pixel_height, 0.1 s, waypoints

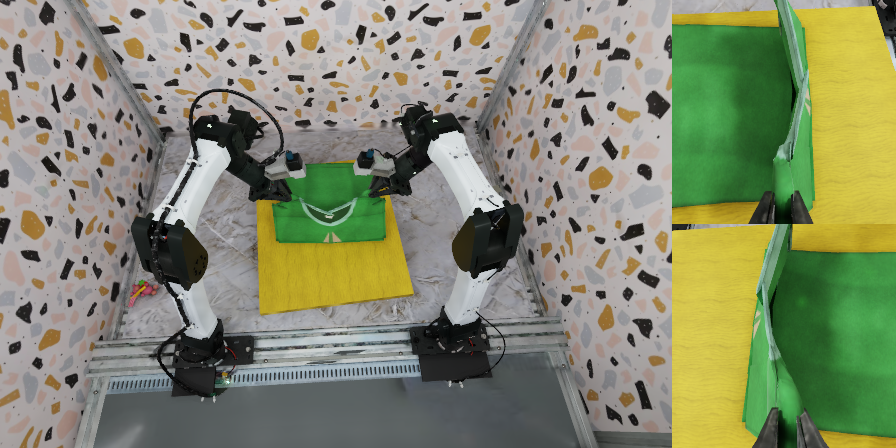R 96 731 502, -63 77 -11, -10 5 99, 11. L -117 728 487, 63 77 -6, 2 -9 -100, 11. Camera 960, 0 87 49, 100 -1 0

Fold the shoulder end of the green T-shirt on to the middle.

R368191174490496499489 L290195177494507502489
